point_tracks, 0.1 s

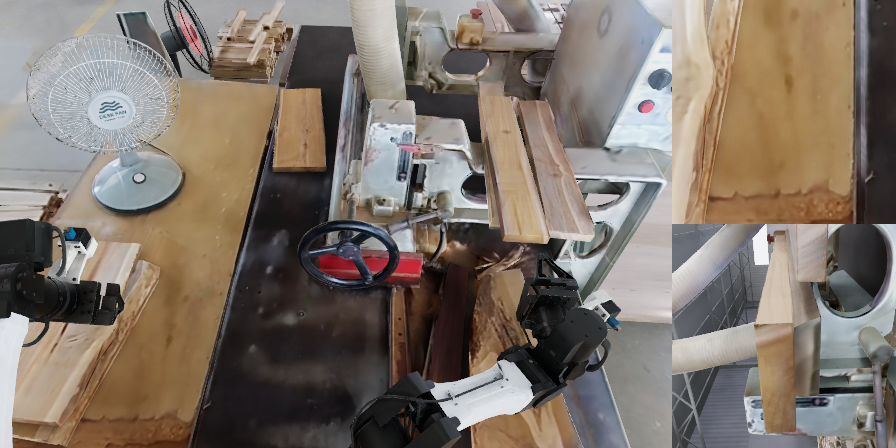R 361 86 867, 6 -73 69, -4 68 73, 67. L -417 137 825, 2 23 97, 100 6 -3, 95. Camera 1019, 0 -69 -73
0: (553.9, 330.6, 0.784)
1: (545.7, 256.6, 0.835)
2: (529.1, 286.2, 0.898)
10: (49.8, 298.4, 0.708)
11: (124.5, 306.4, 0.823)
12: (58.6, 302.2, 0.827)

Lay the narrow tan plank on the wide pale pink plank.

0: (546.2, 308.8, 0.810)
1: (539.9, 238.1, 0.860)
2: (525.2, 268.1, 0.923)
